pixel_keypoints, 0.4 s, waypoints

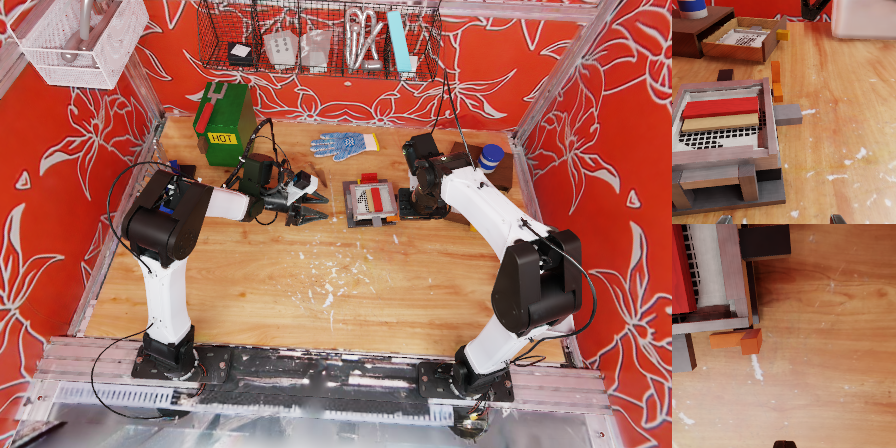R 186 -24 865, -1 27 96, 100 -1 1, 0. L -31 -39 908, 96 16 23, -2 87 -50, 43. Camera 857, 2 -50 -86

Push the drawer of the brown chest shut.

R611473504595471509604472507 L440464500487495498488459502
